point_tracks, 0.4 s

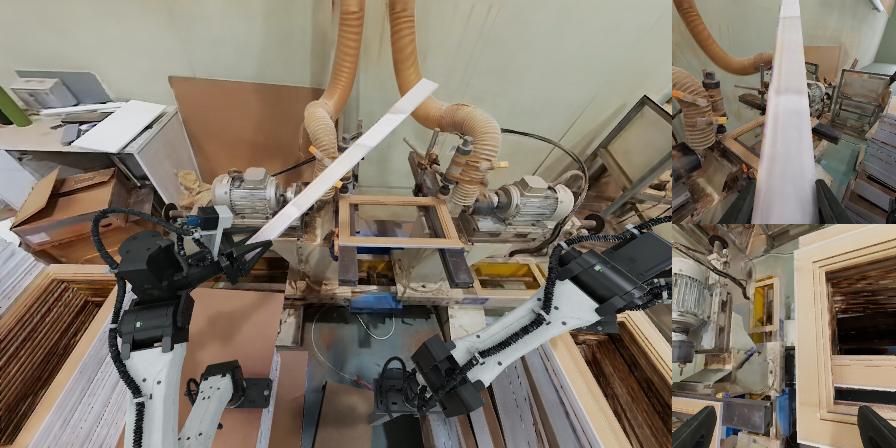R 495 142 519, 60 27 75, -3 95 -32, 94. L -150 28 511, 80 -42 44, 60 57 -56, 40. Camera 849, 3 -66 -75
0: (585.4, 288.6, 0.429)
1: (570.1, 265.5, 0.537)
2: (585.4, 323.1, 0.500)
10: (200.0, 267.1, 0.458)
11: (268.2, 247.3, 0.494)
12: (255.1, 229.3, 0.527)

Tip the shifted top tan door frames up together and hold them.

0: (585.3, 288.7, 0.429)
1: (570.1, 265.4, 0.537)
2: (585.5, 323.1, 0.500)
10: (228.9, 257.3, 0.487)
11: (287.9, 235.4, 0.529)
12: (283.7, 229.2, 0.540)
